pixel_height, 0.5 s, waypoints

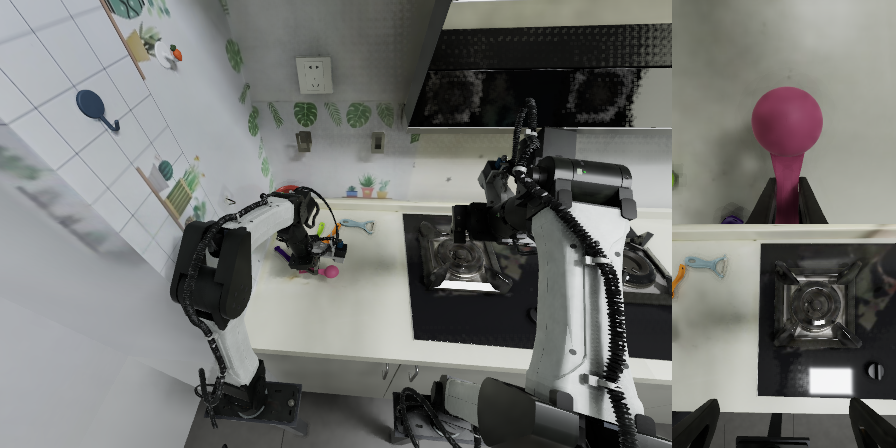R 262 417 333, 2 88 47, 100 2 -8, 94. L -87 651 404, 24 97 -9, -13 -7 -99, 15. Camera 718, -3 75 66, 100 4 0

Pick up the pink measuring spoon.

L335254099487450483485
